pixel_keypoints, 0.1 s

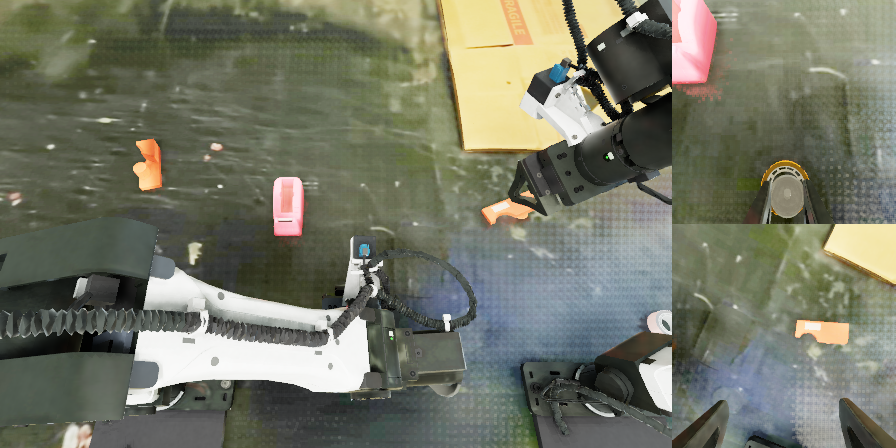R 266 -53 471, -12 16 98, 91 -37 17, 78. L 33 101 564, 0 -29 96, 100 2 0, 22. Camera 595, 0 -45 -89

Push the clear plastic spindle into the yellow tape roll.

R788388500673460499736418501 L525661505527595504513595504
